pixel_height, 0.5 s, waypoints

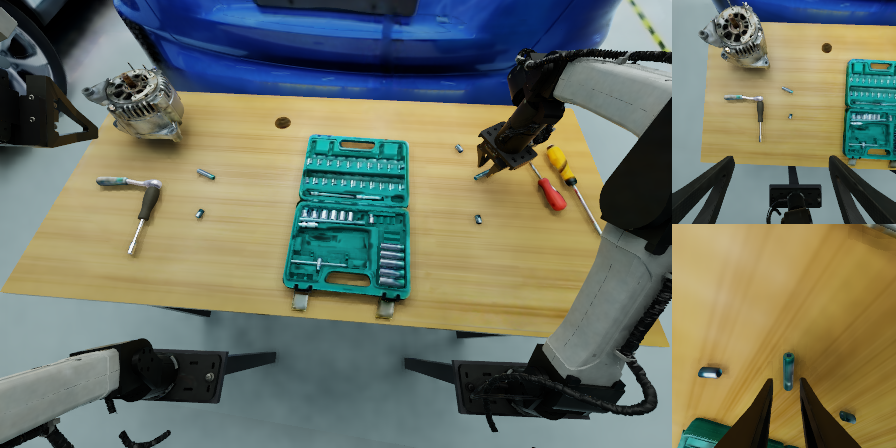R 346 518 378, 0 100 2, 45 2 -89, 28. L -349 238 237, 3 88 47, 100 -1 -4, 94. Camera 548, -1 91 42, 100 1 0

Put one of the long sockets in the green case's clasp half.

R482178000499499501501 L048129309500500500501
